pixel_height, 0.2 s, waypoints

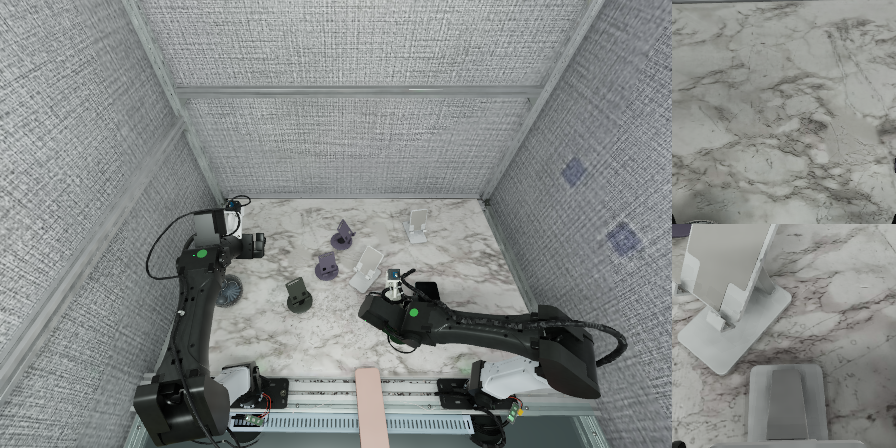R 148 771 355, 2 66 75, 100 -1 -3, 98. L -261 629 465, 5 68 73, 100 -1 -6, 98. Camera 876, -1 77 64, 100 1 0

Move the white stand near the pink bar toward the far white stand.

R387299091499498499501 L245240247501500500501
